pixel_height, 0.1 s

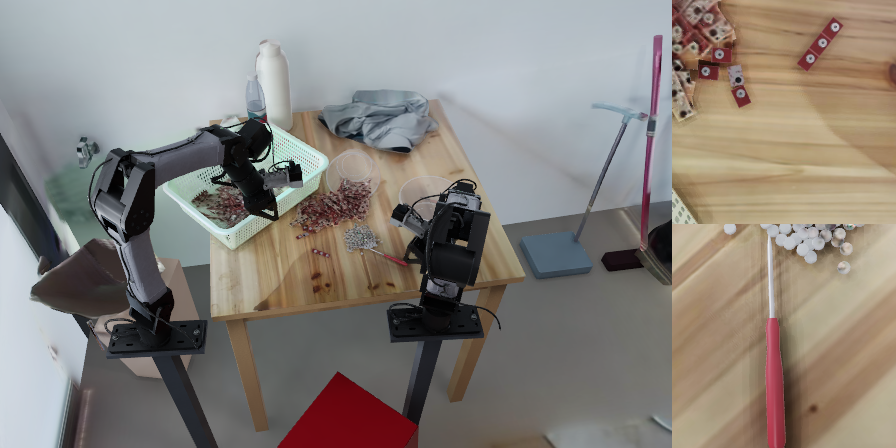R 184 1017 842, -46 85 24, 54 5 84, 34. L -150 921 894, 39 92 6, 23 -4 -97, 33. Camera 1064, 0 73 68, 100 0 0

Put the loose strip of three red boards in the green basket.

R409251051508493504499 L302219110504545492499
